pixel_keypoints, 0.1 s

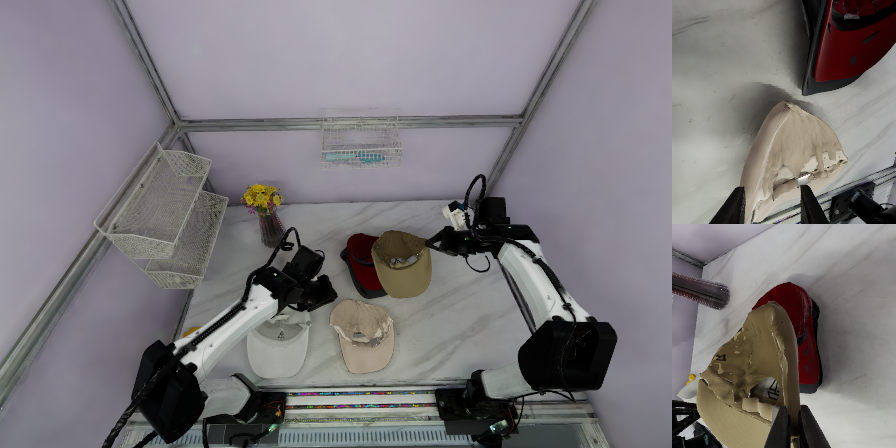R 276 57 804, -59 11 80, 79 28 55, 7. L -21 208 779, 46 35 82, 85 -45 -29, 36. Camera 883, -1 -64 -77

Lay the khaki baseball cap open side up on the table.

R641542491598544497601546490 L475581510501584521488594513
